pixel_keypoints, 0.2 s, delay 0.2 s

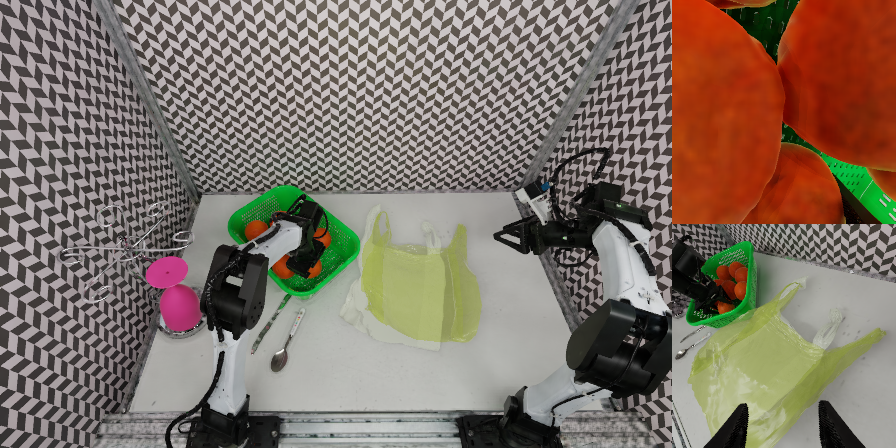R 388 21 801, -66 0 75, 72 -26 64, 48. L -77 122 1015, 8 47 88, 49 -79 38, 58. Camera 903, -1 -63 -78

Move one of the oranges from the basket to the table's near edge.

R727515500662519503672509497 L466532483480544483467573486
